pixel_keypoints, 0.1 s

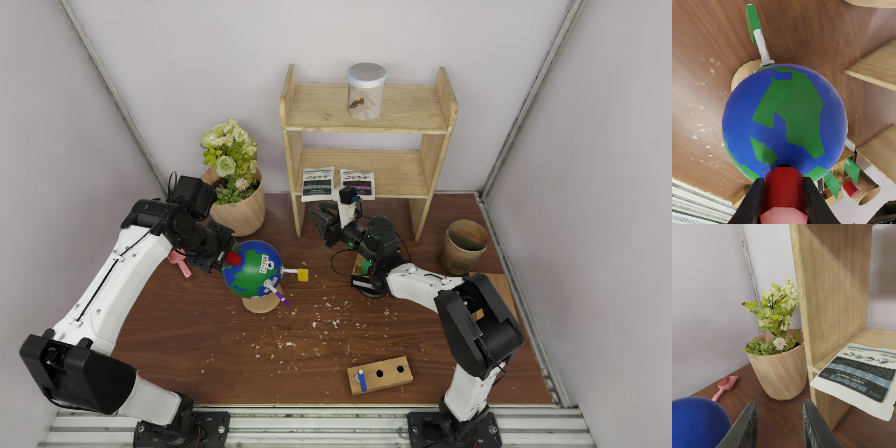R -44 -35 829, -75 -55 36, 63 -46 62, 31. L -244 78 778, 26 37 89, 43 -87 24, 28. Camera 883, 0 -64 -77

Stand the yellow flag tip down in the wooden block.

R522540524475518509483503507 L364525500399540498393560502
